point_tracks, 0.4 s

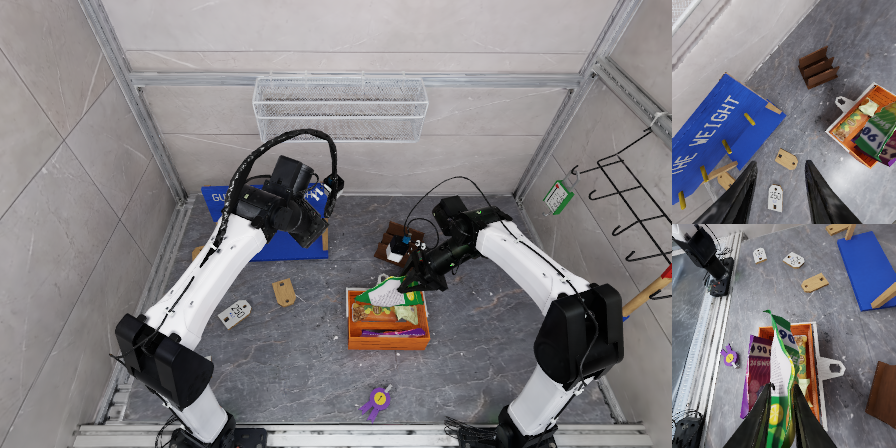R 152 137 811, -68 56 47, 1 -63 78, 19. L -51 -2 782, 28 9 96, 68 68 -26, 46. Camera 891, 1 -64 -77
0: (446.5, 256.7, 0.755)
1: (404.1, 291.1, 0.795)
2: (401.8, 277.9, 0.826)
10: (290.9, 217.0, 0.667)
11: (322.9, 233.7, 0.773)
12: (302.8, 213.0, 0.791)

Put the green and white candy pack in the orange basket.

0: (445.4, 258.0, 0.759)
1: (403.1, 289.3, 0.807)
2: (401.9, 282.7, 0.822)
10: (290.8, 217.1, 0.667)
11: (322.7, 233.5, 0.773)
12: (302.9, 213.1, 0.790)
